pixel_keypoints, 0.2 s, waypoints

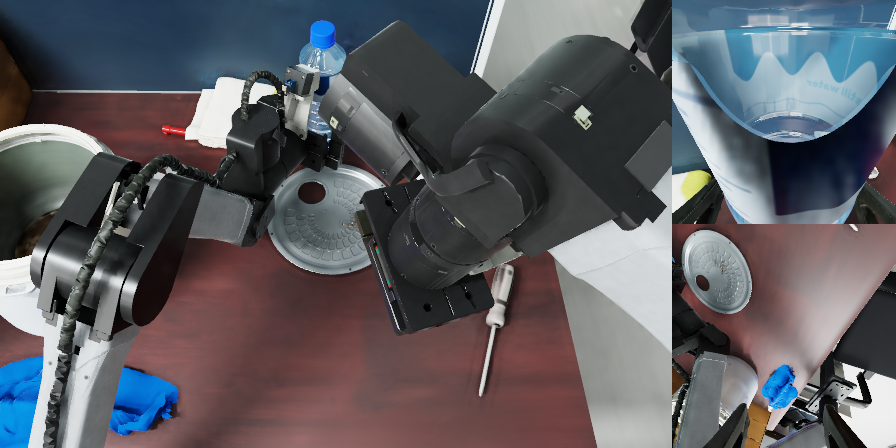R 45 48 466, -20 36 91, 30 91 -29, 52. L -22 -170 848, 47 -65 60, 88 41 -25, 93. Camera 700, 1 -53 -85

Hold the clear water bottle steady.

R609512500542531498569646501 L439400502514351505446312504
